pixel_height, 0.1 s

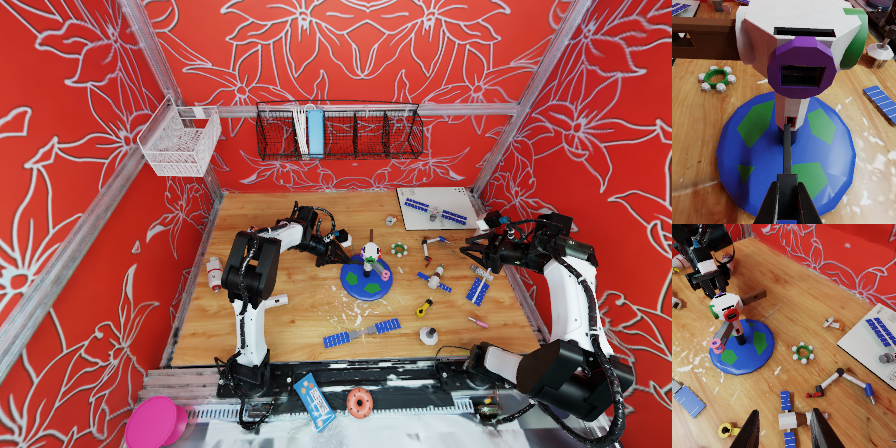R 360 600 424, -66 50 56, 64 0 77, 36. L 35 769 487, 85 52 -11, -11 -3 -99, 13. Camera 863, 0 77 64, 100 -1 0

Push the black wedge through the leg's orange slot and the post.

R468246263500500500501 L345260094500501500487
